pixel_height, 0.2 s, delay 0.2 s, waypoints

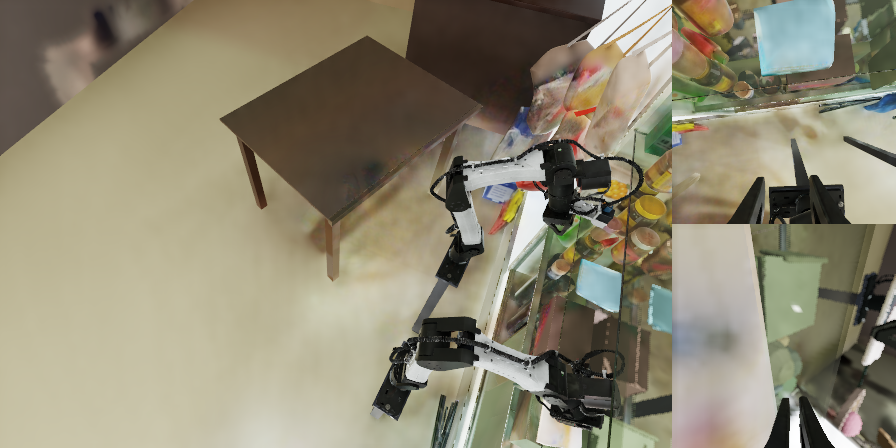R 597 1035 91, 60 73 -32, 67 -68 -30, 8. L 617 904 558, 39 89 -23, -54 1 -84, 32. Camera 1315, 0 85 53, 100 0 0

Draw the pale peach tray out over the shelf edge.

R576419270507500508500 L562227411500499499500
